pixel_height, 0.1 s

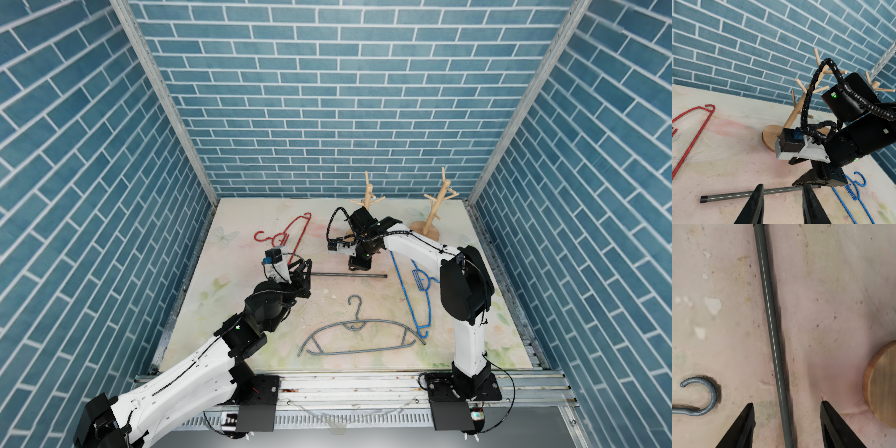R 69 796 485, -32 94 13, 13 -10 99, 42. L -73 633 382, 39 15 91, 85 -44 -29, 26. Camera 892, 1 77 64, 100 -2 0

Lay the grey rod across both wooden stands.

R350264090491490492500 L303264258500500500499
